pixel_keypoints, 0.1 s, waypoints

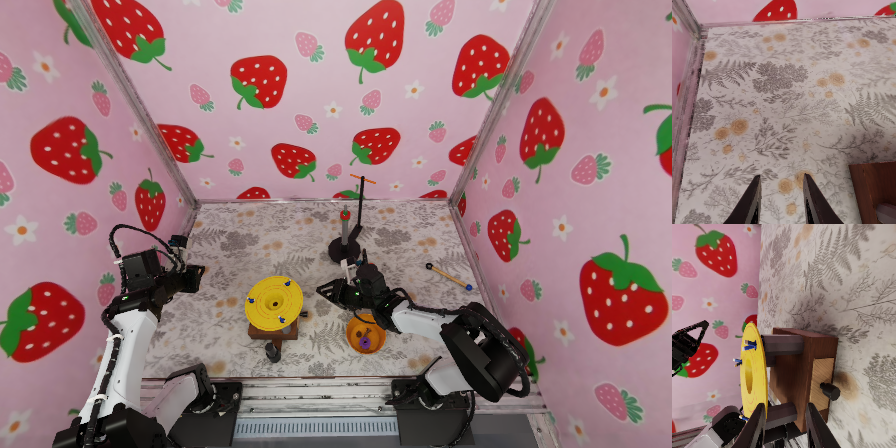R -38 203 830, -85 1 53, 45 52 72, 31. L -402 131 798, 7 -15 99, 100 6 -6, 31. Camera 898, -1 -64 -77

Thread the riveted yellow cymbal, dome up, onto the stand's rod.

R519625505478608481481616476 L334590499371569498351567500
